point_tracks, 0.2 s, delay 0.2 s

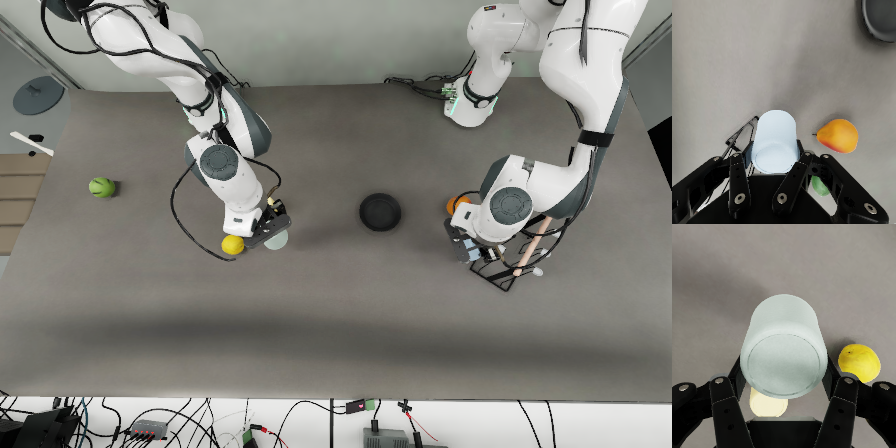R -202 11 829, 3 35 94, -83 54 -17, 68. L 426 58 835, 29 26 92, -26 -90 34, 68. Camera 936, -4 -34 -94
0: (256.8, 212.3, 0.717)
1: (281.3, 220.0, 0.837)
2: (255.9, 235.8, 0.822)
10: (485.1, 234.1, 0.725)
11: (470.8, 229.8, 0.850)
12: (483.4, 257.0, 0.820)

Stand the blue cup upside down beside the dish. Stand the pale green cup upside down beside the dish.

0: (315.5, 210.6, 0.750)
1: (324.0, 219.4, 0.869)
2: (315.3, 231.3, 0.857)
10: (485.1, 234.1, 0.725)
11: (473.6, 235.9, 0.843)
12: (480.4, 250.6, 0.827)
